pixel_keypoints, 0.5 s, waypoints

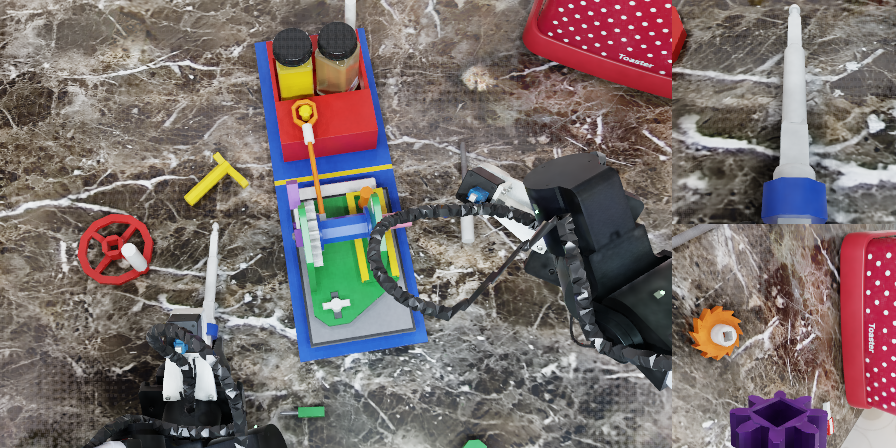R 228 -22 756, 14 -40 91, 36 -83 -42, 21. L -145 139 847, -1 -58 81, 100 0 1, 28. Camera 853, -1 -36 -93

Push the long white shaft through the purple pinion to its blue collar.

R751547500726479494736454506 L353820499379689498361688499
